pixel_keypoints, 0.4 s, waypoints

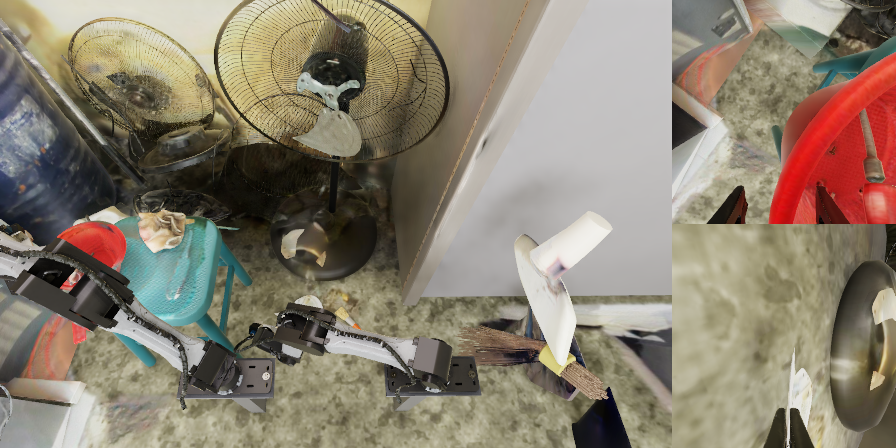R -173 327 1334, -13 -29 95, 18 -95 -27, 5. L -658 119 912, -16 25 95, 82 -50 27, 44. Camera 1386, 1 -52 -85

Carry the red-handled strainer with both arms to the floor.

R444668489443639488444633489 L188565500235565501203589499
